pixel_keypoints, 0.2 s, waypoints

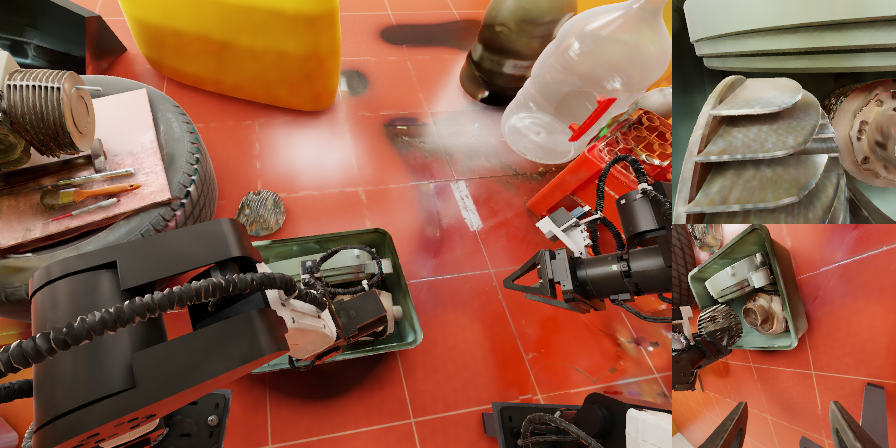R 297 102 515, -57 29 77, 81 36 46, 59. L -47 190 637, -13 17 98, 98 -9 15, 66. Camera 797, 6 -47 -88

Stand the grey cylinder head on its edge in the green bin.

R777576500670584498699606502 L483663552490646538468651549
